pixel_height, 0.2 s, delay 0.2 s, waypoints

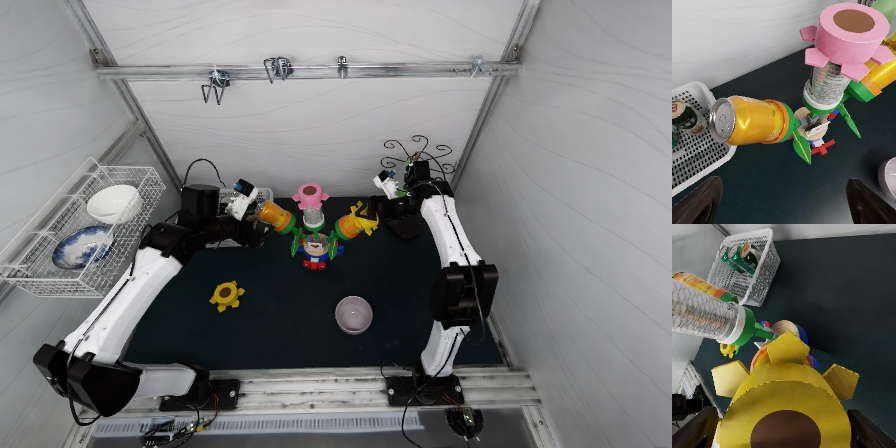R 100 611 556, -72 63 30, 69 60 40, 87. L -213 559 486, 45 58 68, 84 -1 -55, 88. Camera 882, 0 76 65, 100 0 0

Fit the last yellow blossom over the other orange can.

R379213292500500500501 L253244238477454496501
